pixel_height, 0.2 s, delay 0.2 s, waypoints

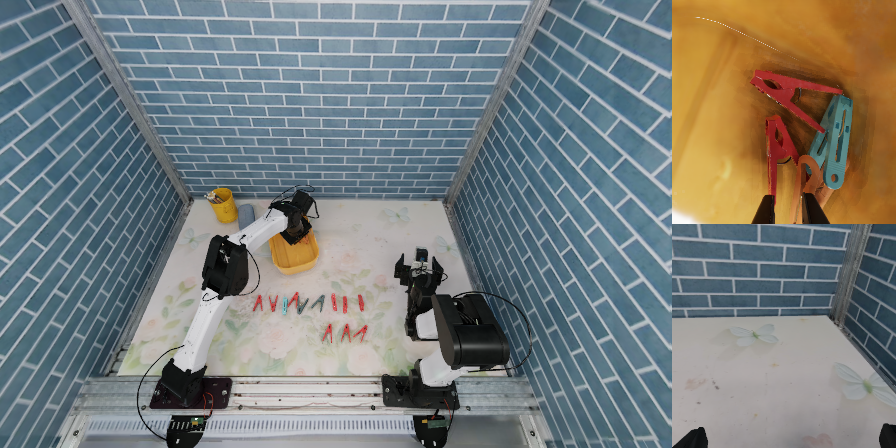R 275 751 485, 22 13 97, 97 -11 -20, 92. L -131 840 643, 1 93 38, 72 -27 64, 16. Camera 879, 1 77 64, 100 -1 0

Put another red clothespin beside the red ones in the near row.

R418259128500500500500 L299239025500499500501
